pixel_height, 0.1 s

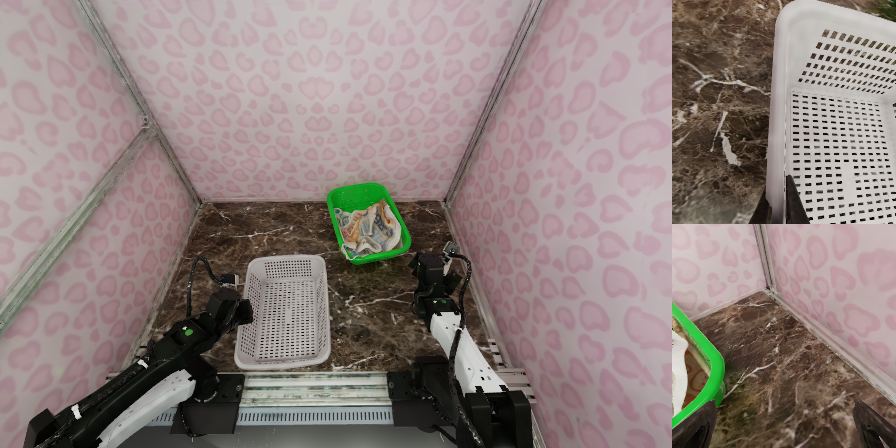R 314 725 431, 46 43 78, 83 12 -55, 97. L -283 804 329, 12 74 67, 97 -23 8, 8. Camera 904, 0 78 63, 100 0 0

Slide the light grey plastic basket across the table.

R437263179500500500496 L246304100500500500492
